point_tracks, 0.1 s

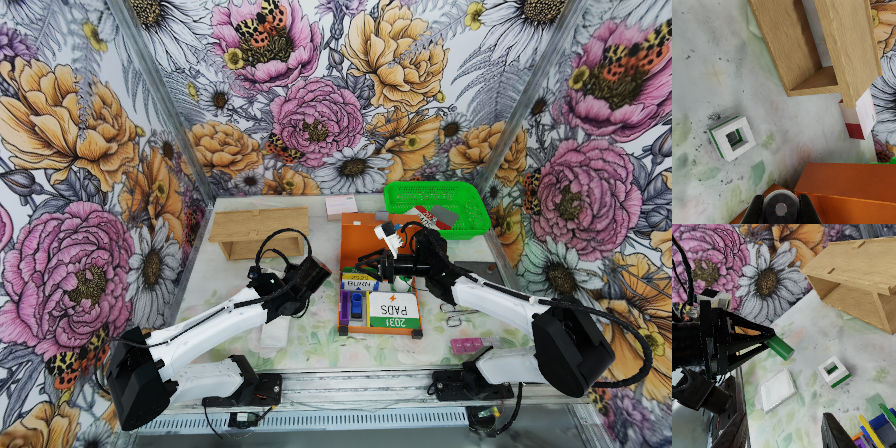R 68 106 765, -96 0 27, 26 -23 94, 45. L -116 145 793, -13 -11 99, 32 -94 -6, 21. Camera 881, 0 -65 -76
0: (407.4, 265.1, 0.732)
1: (359.1, 267.7, 0.734)
2: (363.5, 259.1, 0.795)
10: (293.7, 290.3, 0.675)
11: (296.9, 269.0, 0.792)
12: (292.3, 282.6, 0.795)

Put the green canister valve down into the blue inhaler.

0: (393.2, 261.8, 0.753)
1: (347.9, 264.1, 0.724)
2: (348.0, 253.8, 0.787)
10: (287.9, 287.9, 0.662)
11: (300.4, 268.4, 0.779)
12: (299.0, 275.4, 0.782)
